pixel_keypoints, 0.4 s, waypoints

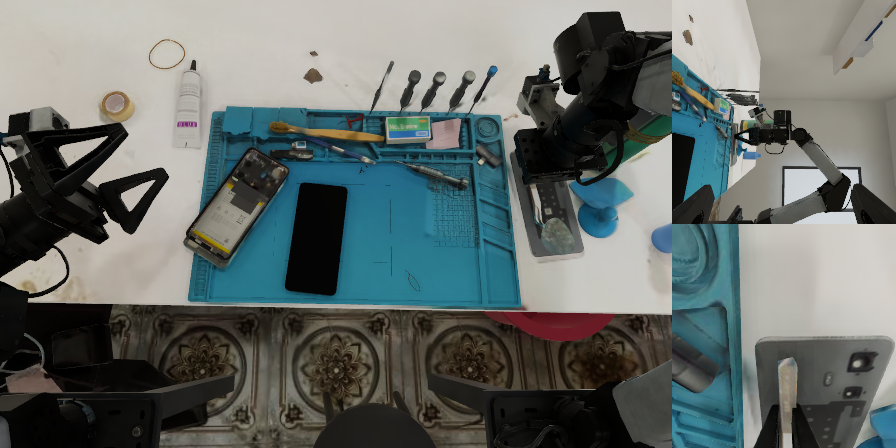R 288 -69 614, 1 32 95, 100 -10 2, 10. L -205 -67 431, 81 -56 17, -1 -30 -95, 94. Camera 587, 0 -29 -96

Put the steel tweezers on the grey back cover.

R740363500687426501705424501 L195501500273359494326437504
